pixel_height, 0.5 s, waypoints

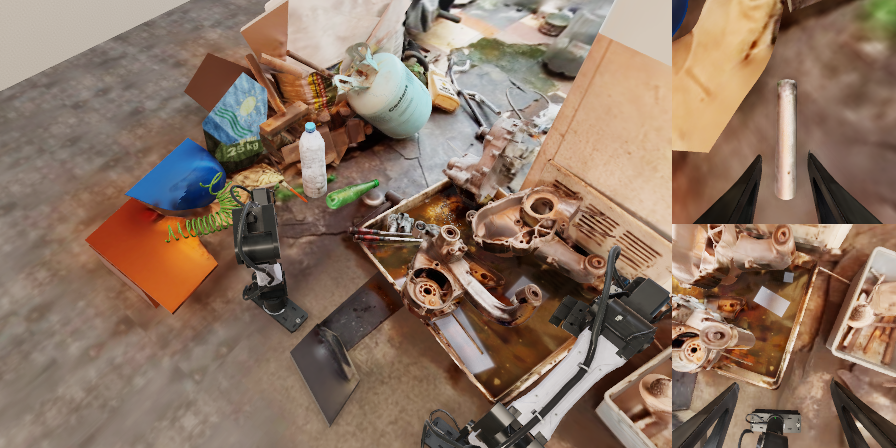R 502 831 348, 27 88 38, 78 3 -62, 92. L -267 1126 812, -32 83 46, 94 25 21, 45. Camera 1150, 0 80 60, 100 0 0

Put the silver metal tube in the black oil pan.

R583329319 L256232017499500500499
